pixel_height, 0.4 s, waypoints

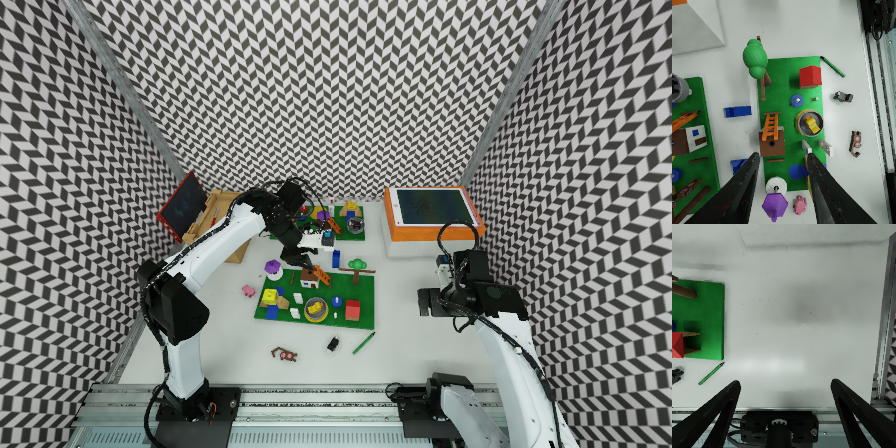R 267 640 255, 0 94 35, 100 0 0, 90. L -73 600 367, 45 89 -10, -18 -1 -98, 47. Camera 795, -1 77 64, 100 1 0

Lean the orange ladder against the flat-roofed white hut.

R438303155 L303252190497496459501
